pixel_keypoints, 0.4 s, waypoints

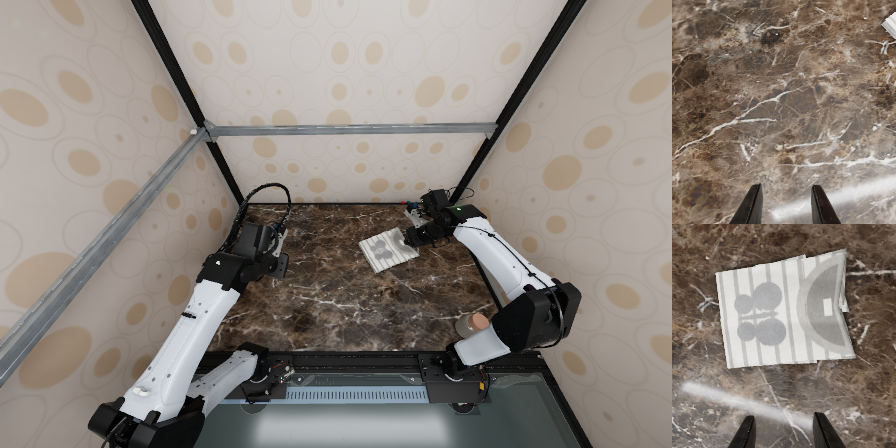R 276 60 734, -16 33 93, 96 -18 22, 37. L -173 117 634, 15 11 98, 97 20 -17, 31. Camera 797, 0 -64 -77

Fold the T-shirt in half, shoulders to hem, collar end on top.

R591511506566527509582521507 L427560500454559499437553501
